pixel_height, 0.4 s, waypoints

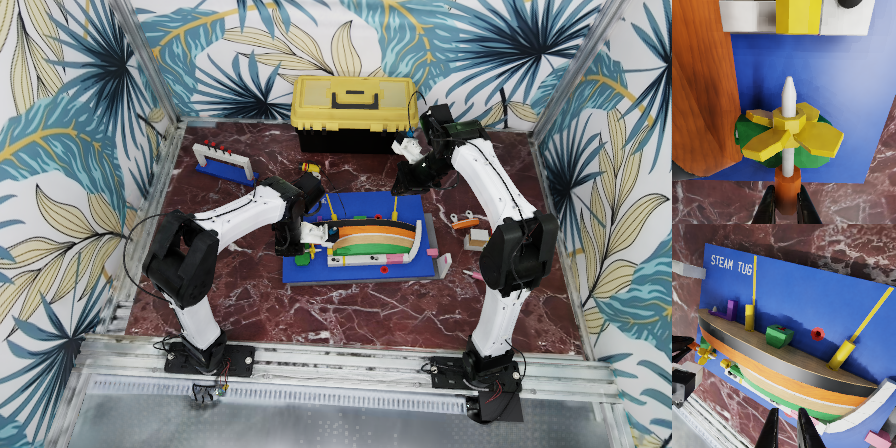R 150 793 543, -48 88 8, 85 43 31, 12. L -104 907 444, -2 100 1, 5 1 -100, 13. Camera 979, 1 87 50, 100 -1 0

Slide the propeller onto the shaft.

R397191186500500500499 L295251068500501500487
